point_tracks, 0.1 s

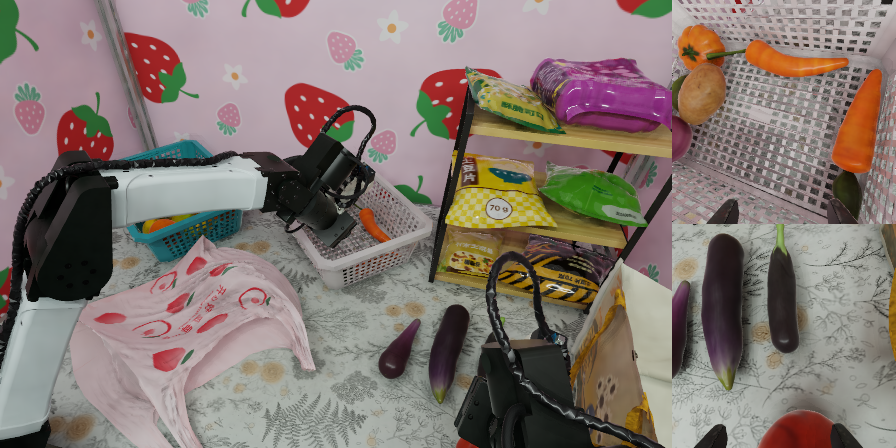R 204 234 510, 20 18 96, 88 40 -25, 56. L 1 1 769, 29 21 94, 66 66 -35, 48. Camera 615, 0 -78 -63
0: (522.2, 443.3, 0.394)
1: (469.3, 394.8, 0.519)
2: (529.0, 426.4, 0.500)
10: (315.4, 209.3, 0.657)
11: (348.6, 236.6, 0.757)
12: (324.9, 212.8, 0.781)

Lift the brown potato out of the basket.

0: (522.3, 443.4, 0.394)
1: (469.1, 394.9, 0.519)
2: (529.5, 426.9, 0.500)
10: (305.9, 197.1, 0.682)
11: (342.9, 221.5, 0.781)
12: (321.2, 197.9, 0.805)
